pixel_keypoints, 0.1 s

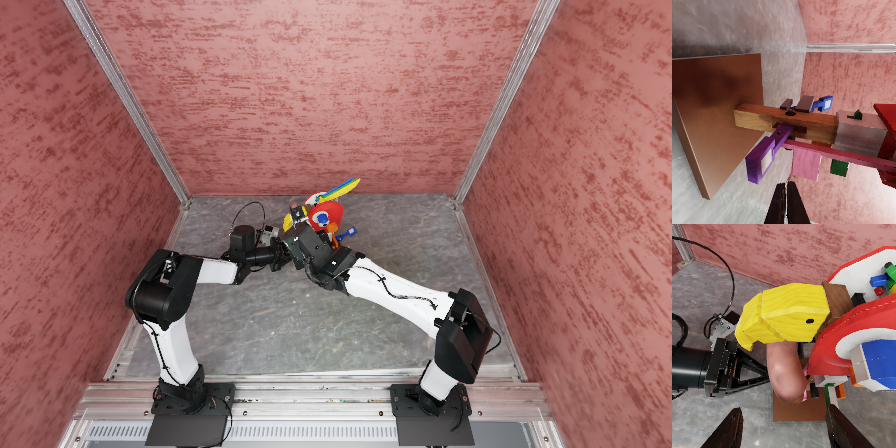R -82 44 781, -26 -27 93, 91 -38 15, 52. L -124 89 937, 88 -9 46, 28 -69 -66, 0. Camera 889, 0 -64 -77

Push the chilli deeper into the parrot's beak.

R478548509459531508480517507 L426548500
